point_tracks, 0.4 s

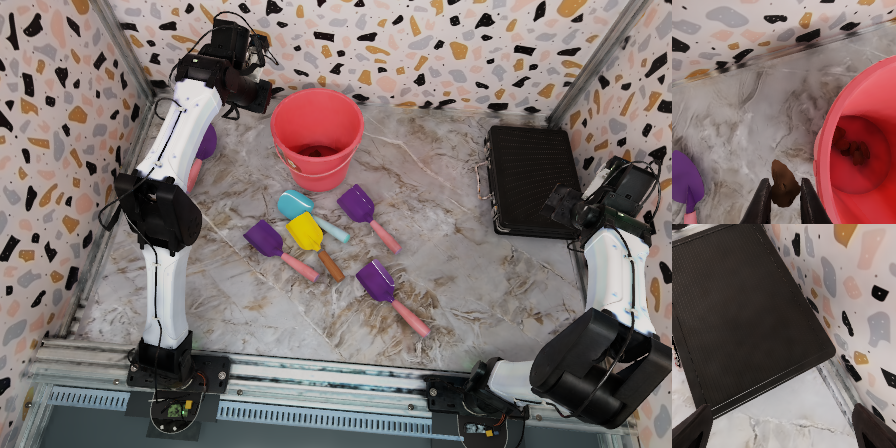R 496 -28 831, 33 -14 93, 86 47 -23, 92. L -169 -281 907, 20 -13 97, 94 31 -15, 16. Camera 891, 2 -46 -89
0: (592.1, 218.0, 0.719)
1: (550.2, 198.2, 0.844)
2: (604.0, 223.1, 0.818)
10: (237.1, 88.3, 0.790)
11: (267.8, 101.1, 0.904)
12: (253.5, 96.8, 0.910)

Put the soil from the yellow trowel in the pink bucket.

0: (592.1, 217.9, 0.719)
1: (550.0, 198.0, 0.844)
2: (604.2, 223.0, 0.818)
10: (289.8, 102.0, 0.784)
11: (316.2, 112.6, 0.896)
12: (303.6, 107.6, 0.902)
